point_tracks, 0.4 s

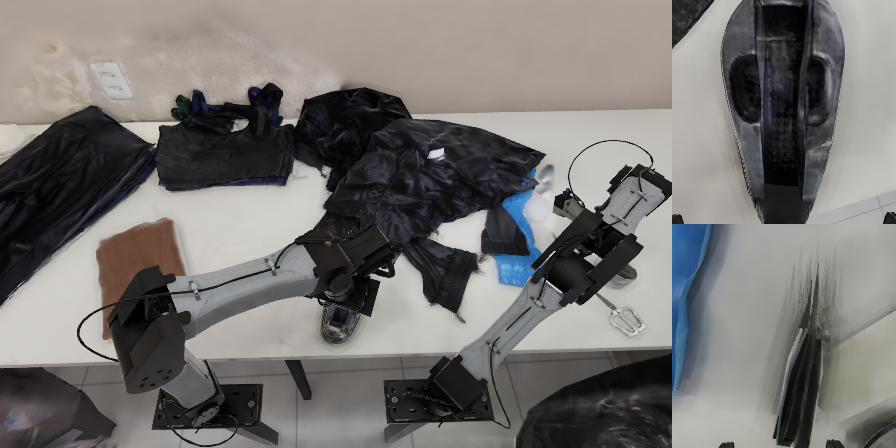R 561 63 910, 1 54 84, 93 -32 19, 42. L 14 140 785, 9 33 94, 95 25 -18, 91. Camera 865, -1 -54 -84
0: (605.3, 223.1, 0.810)
1: (565.3, 255.6, 0.904)
2: (586.8, 246.8, 0.916)
10: (337.3, 282.3, 0.673)
11: (369.3, 301.6, 0.775)
12: (316.9, 286.0, 0.795)

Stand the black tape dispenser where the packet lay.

0: (599.9, 229.9, 0.837)
1: (560.6, 260.5, 0.931)
2: (582.2, 253.1, 0.943)
10: (337.2, 293.0, 0.723)
11: (366.0, 310.8, 0.826)
12: (316.0, 295.9, 0.844)
